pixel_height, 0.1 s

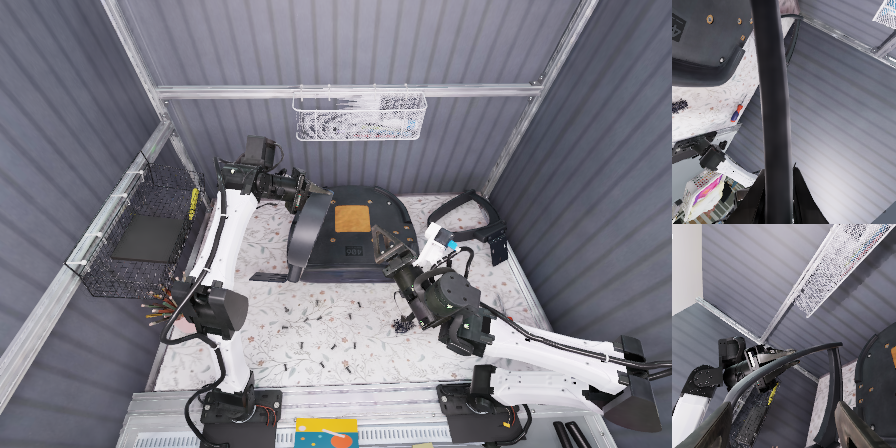R 96 488 376, -42 -17 89, 44 82 37, 73. L -29 512 516, 88 42 21, 26 -81 53, 16. Camera 881, -1 77 64, 100 1 0

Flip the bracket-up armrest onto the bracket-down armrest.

R383237423507491505499 L341199378485508485484
